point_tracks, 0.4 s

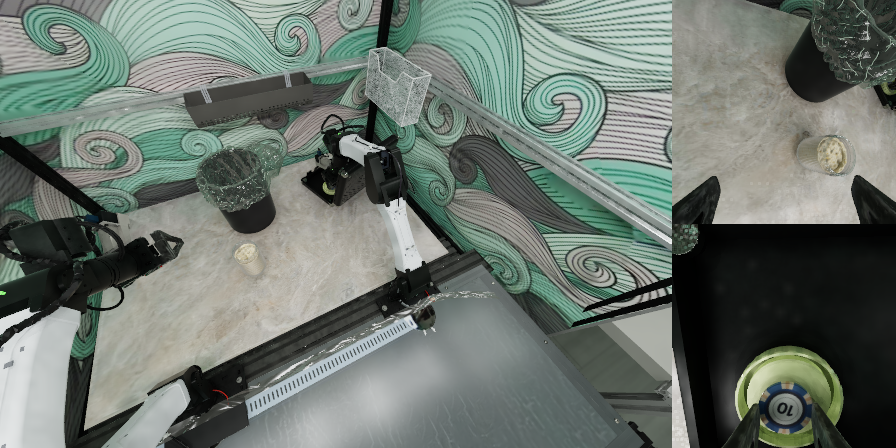R -15 -166 963, -18 44 88, 71 -56 43, 39. L -408 66 534, 1 -15 99, 87 -49 -8, 94. Camera 720, 0 -59 -81
0: (338.0, 166.0, 0.857)
1: (327.5, 188.1, 0.950)
2: (337.4, 181.4, 0.976)
10: (111.6, 269.8, 0.415)
11: (181.8, 240.3, 0.529)
12: (142.7, 263.9, 0.539)

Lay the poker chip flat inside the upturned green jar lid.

0: (337.7, 168.5, 0.871)
1: (326.0, 190.4, 0.962)
2: (337.9, 182.1, 0.992)
10: (111.5, 269.8, 0.415)
11: (181.9, 240.2, 0.529)
12: (142.5, 263.9, 0.539)
